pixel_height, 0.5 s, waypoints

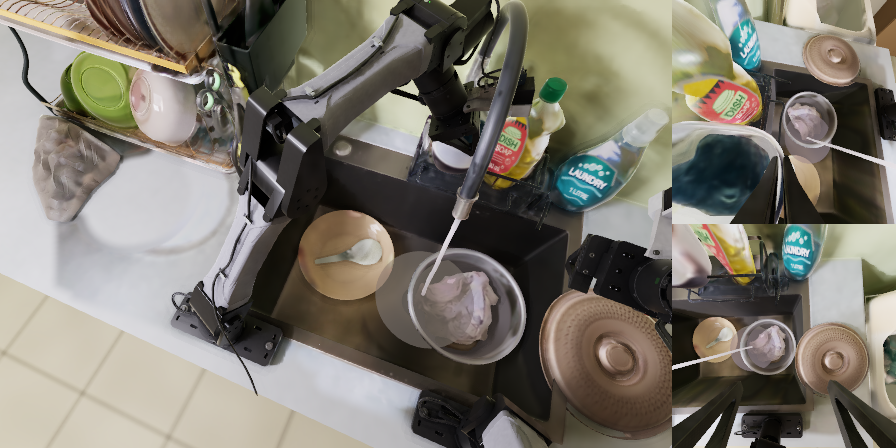R 362 454 147, 17 89 43, 93 1 -38, 92. L 232 494 382, 59 77 -26, -26 -12 -96, 7. Camera 907, 1 90 43, 100 -1 0

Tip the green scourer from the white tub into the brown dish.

R611274453500500500501 L457160431482493507493
